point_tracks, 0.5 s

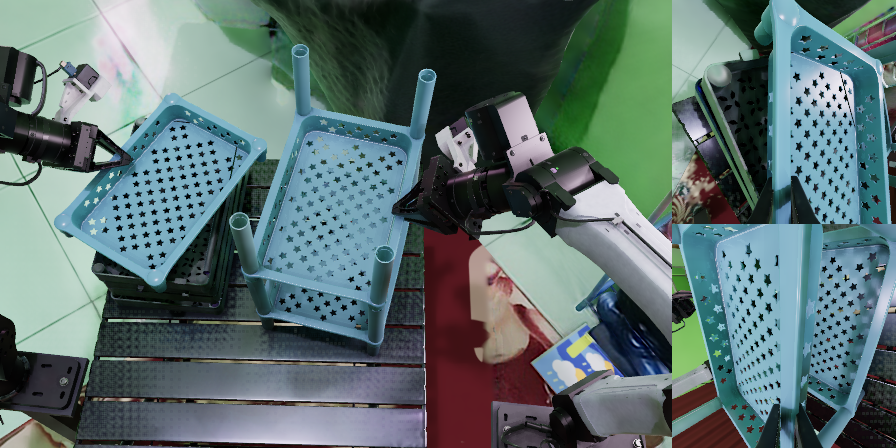R 88 -18 891, -70 16 69, 67 49 56, 11. L -317 -96 1011, 68 17 71, 71 10 -70, 12. Camera 988, 0 -47 -88
0: (482.5, 192.4, 0.808)
1: (396.2, 204.4, 0.882)
2: (411.1, 216.4, 0.900)
10: (38.8, 138.0, 0.926)
11: (125.1, 159.2, 1.000)
12: (114.4, 158.4, 1.022)

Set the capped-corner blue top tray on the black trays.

0: (483.5, 202.8, 0.821)
1: (406.1, 222.8, 0.904)
2: (416.3, 230.5, 0.913)
10: (39.0, 139.8, 0.926)
11: (129.4, 162.2, 0.991)
12: (111.1, 161.2, 1.030)
